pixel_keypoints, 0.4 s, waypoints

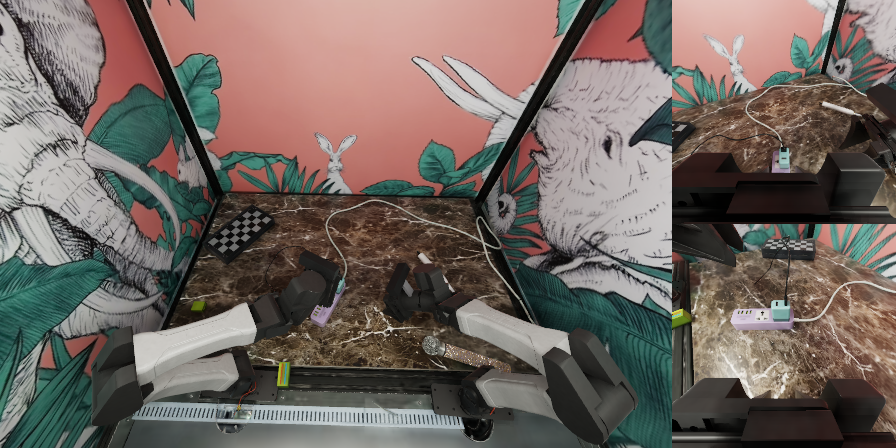R 160 255 830, -67 15 72, 48 -65 59, 36. L -22 166 761, 43 -33 84, 87 39 -29, 40. Camera 852, 1 -65 -76

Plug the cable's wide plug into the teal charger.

done
